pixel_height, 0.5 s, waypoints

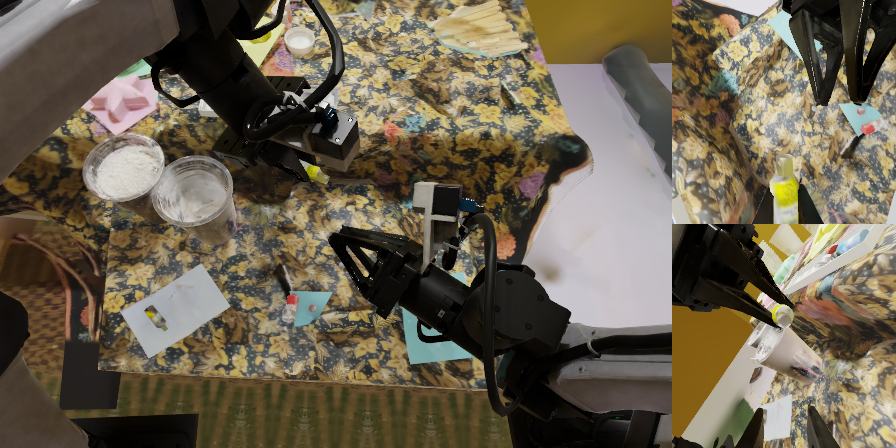R 19 429 163, -81 6 59, 42 76 50, 26. L -28 396 237, 48 86 -18, -49 10 -86, 13. Camera 562, 2 92 39, 100 -2 0

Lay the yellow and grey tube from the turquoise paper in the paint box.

R322250110504487475509 L307106180495467498496
